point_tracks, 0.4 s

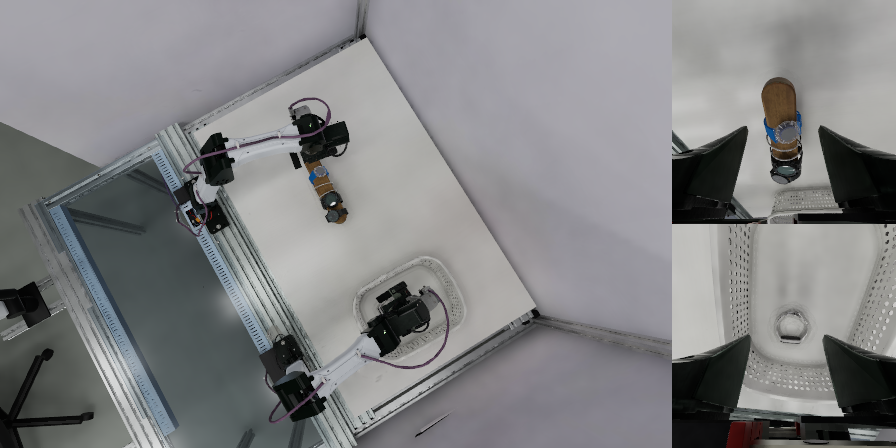R 191 245 1249, 41 -22 89, 58 81 -6, 85. L -71 -209 1296, -11 -12 99, 93 -37 6, 84. Camera 1397, 1 -12 -99
0: (387.5, 322.5, 1.142)
1: (389.1, 291.0, 1.252)
2: (409.7, 319.6, 1.245)
10: (315.8, 155.8, 1.178)
11: (328.9, 151.3, 1.299)
12: (297.9, 163.3, 1.293)

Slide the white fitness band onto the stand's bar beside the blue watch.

0: (386.3, 328.1, 1.150)
1: (388.6, 298.5, 1.264)
2: (407.1, 328.5, 1.254)
10: (315.7, 155.7, 1.178)
11: (329.0, 151.2, 1.299)
12: (297.8, 163.3, 1.293)
